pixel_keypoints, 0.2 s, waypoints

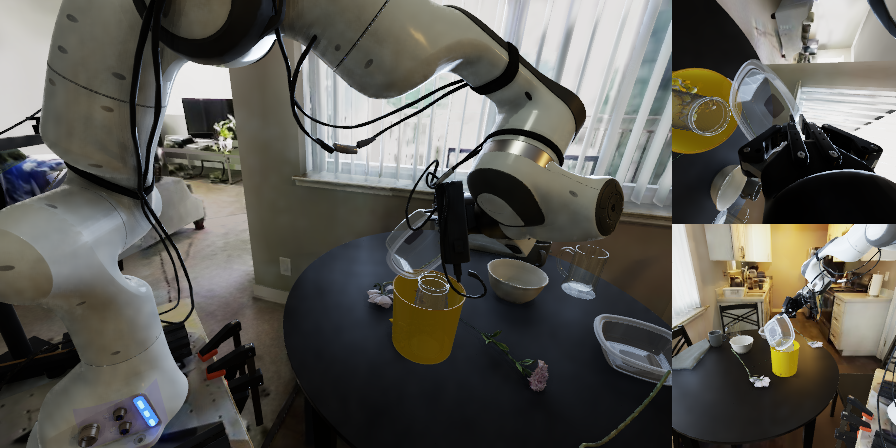R 208 -20 705, -34 0 94, -14 -99 -6, 14. Camera 608, 0 -91 -40

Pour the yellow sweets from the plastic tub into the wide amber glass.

R636481499595490497594476498
